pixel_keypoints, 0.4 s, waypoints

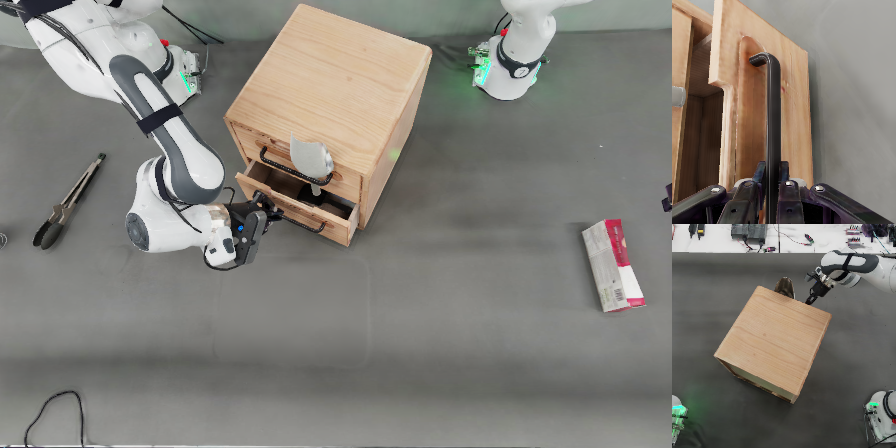R -144 -23 981, 58 -11 81, -32 88 35, 14. Camera 1043, -3 -34 -94

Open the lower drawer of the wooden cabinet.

R391529477431514484429524478
